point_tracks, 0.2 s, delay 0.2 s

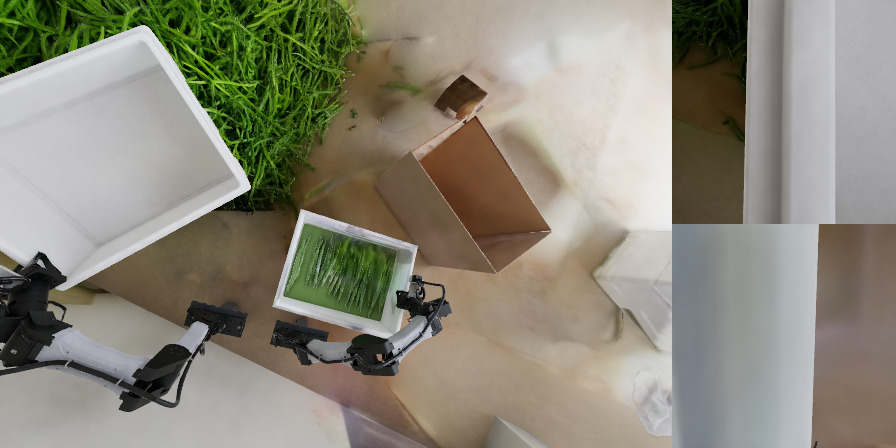R 283 303 1041, -16 -15 98, 94 28 19, 24. L -755 90 600, -53 -68 51, 84 -52 18, 24. Camera 1232, 13 -10 -99
0: (414.1, 307.1, 0.923)
1: (396.5, 292.5, 1.036)
2: (405.4, 294.7, 1.045)
10: (28.7, 300.3, 0.539)
11: (43.9, 255.2, 0.604)
12: (25.5, 264.7, 0.596)

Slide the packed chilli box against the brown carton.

0: (425.3, 320.3, 0.918)
1: (410.7, 303.7, 1.034)
2: (414.6, 305.3, 1.037)
10: (28.7, 300.2, 0.539)
11: (39.0, 257.8, 0.602)
12: (30.5, 262.1, 0.598)
